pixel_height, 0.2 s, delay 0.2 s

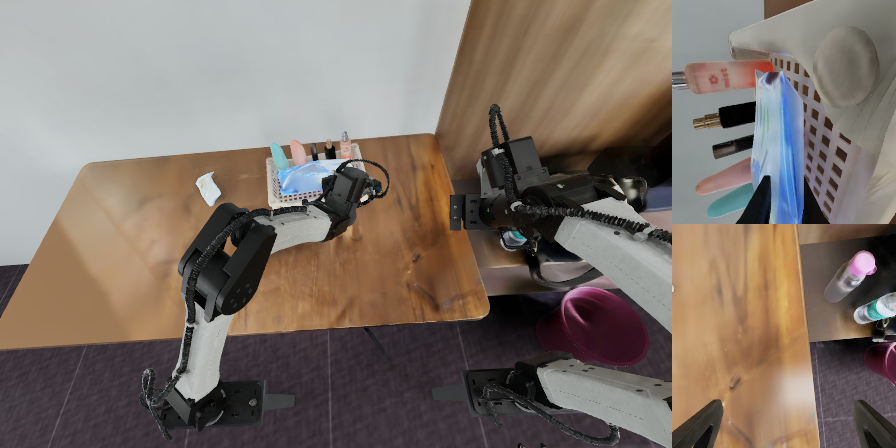R 251 534 328, 2 87 49, 100 1 -5, 94. L -56 627 509, -16 45 88, 8 89 -44, 18. Camera 700, -7 86 51, 100 8 0

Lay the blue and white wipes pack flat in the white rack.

R476215166 L334182078469501495506
